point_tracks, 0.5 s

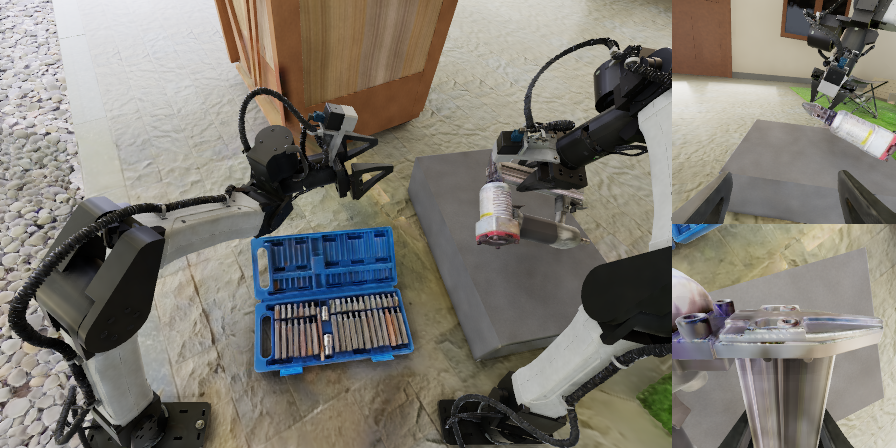R 346 -86 572, -25 29 92, 12 -94 33, 38. L 76 -122 551, 96 -26 8, 25 75 -62, 75. Camera 684, 4 -55 -84
0: (588.0, 143.2, 0.461)
1: (524.1, 191.8, 0.563)
2: (521.6, 164.1, 0.581)
10: (313.3, 171.6, 0.542)
11: (387.9, 172.4, 0.522)
12: (370.2, 139.9, 0.580)

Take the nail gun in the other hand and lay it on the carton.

0: (571.9, 156.8, 0.510)
1: (528.2, 201.0, 0.610)
2: (525.4, 192.6, 0.620)
10: (313.8, 173.3, 0.545)
11: (387.8, 174.4, 0.525)
12: (370.6, 142.4, 0.583)
